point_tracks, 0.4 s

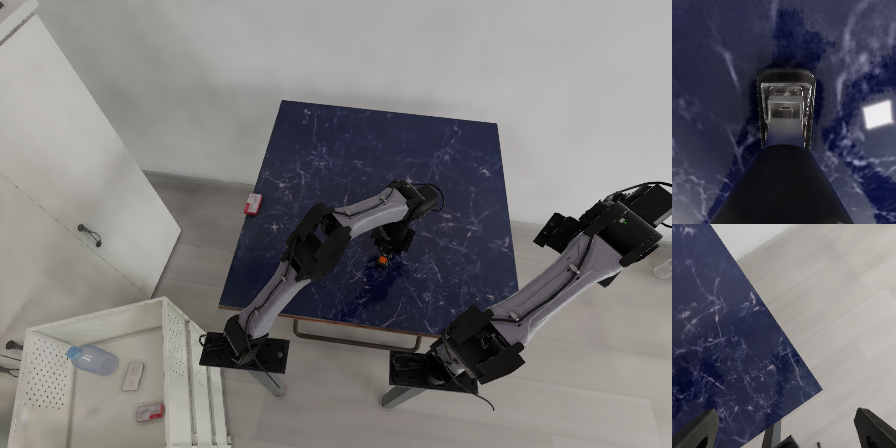R 461 54 722, 30 16 94, 74 58 -33, 92. L 145 70 1021, -4 52 85, 90 38 -19, 29. Camera 947, 2 -51 -86
0: (591.7, 245.1, 0.609)
1: (543.5, 234.5, 0.741)
2: (598.0, 269.0, 0.703)
10: (395.7, 226.9, 0.919)
11: (396.2, 252.7, 1.016)
12: (379.8, 245.7, 1.026)

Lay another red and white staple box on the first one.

0: (591.5, 245.1, 0.609)
1: (543.4, 234.5, 0.741)
2: (597.8, 269.0, 0.703)
10: (396.2, 226.4, 0.917)
11: (401.7, 254.1, 1.012)
12: (375.5, 243.0, 1.027)
